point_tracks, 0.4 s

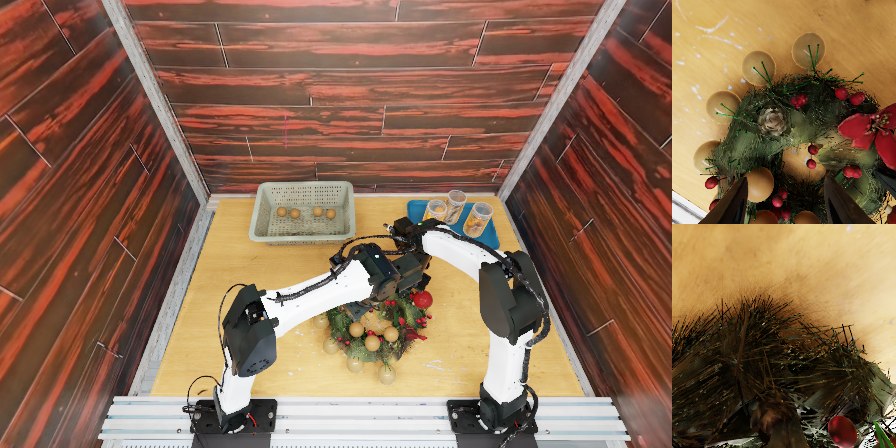R 188 201 903, -15 76 64, 79 48 -38, 0. L 51 190 789, -16 34 93, 78 -54 33, 56. Camera 892, -1 -64 -77
0: (414.0, 265.9, 0.826)
1: (398.3, 291.9, 0.906)
2: (404.3, 295.8, 0.899)
10: (368.2, 292.7, 0.678)
11: (367.4, 290.2, 0.801)
12: (344.7, 308.8, 0.776)

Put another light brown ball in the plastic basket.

0: (412.0, 271.0, 0.850)
1: (398.2, 296.3, 0.930)
2: (404.3, 300.1, 0.922)
10: (374.8, 313.9, 0.681)
11: (368.7, 311.7, 0.804)
12: (347.8, 331.8, 0.770)
